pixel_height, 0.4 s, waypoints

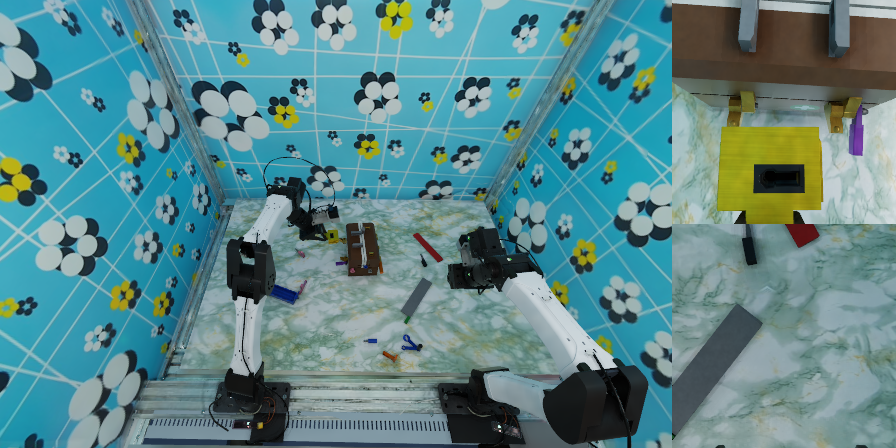R 356 723 396, 1 91 41, 100 -1 0, 57. L -49 748 576, 58 82 3, 7 -1 -100, 20. Camera 883, -1 77 64, 100 1 0

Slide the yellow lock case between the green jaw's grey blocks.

R460278160500500500499 L330235145501504498480
